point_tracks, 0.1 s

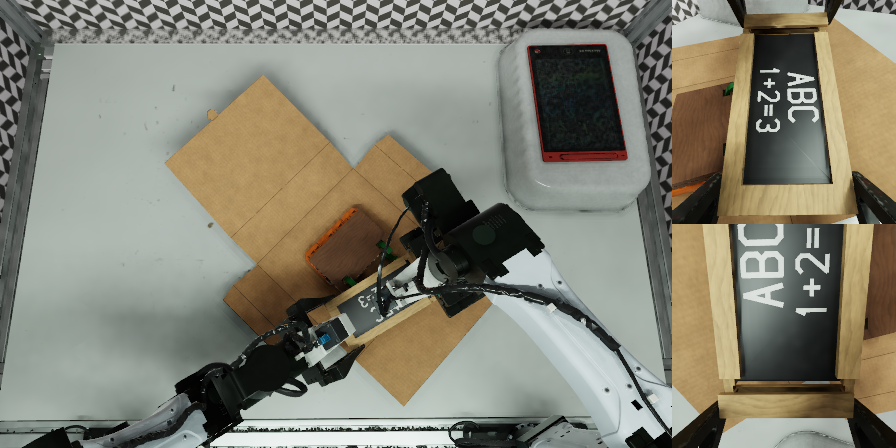R 147 72 744, -3 22 98, -51 -84 17, 84. L 11 157 768, 75 -36 55, 51 84 -15, 84. Camera 851, 1 -25 -97
0: (454.0, 259.8, 0.627)
1: (451.6, 300.9, 0.735)
2: (414.6, 242.2, 0.753)
10: (280.5, 363.9, 0.702)
11: (360.2, 353.6, 0.760)
12: (326.0, 295.6, 0.776)

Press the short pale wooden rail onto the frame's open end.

0: (454.2, 257.5, 0.627)
1: (448.2, 294.6, 0.736)
2: (416.7, 244.2, 0.751)
10: (280.6, 363.9, 0.702)
11: (357.8, 349.2, 0.761)
12: (328.6, 299.7, 0.774)
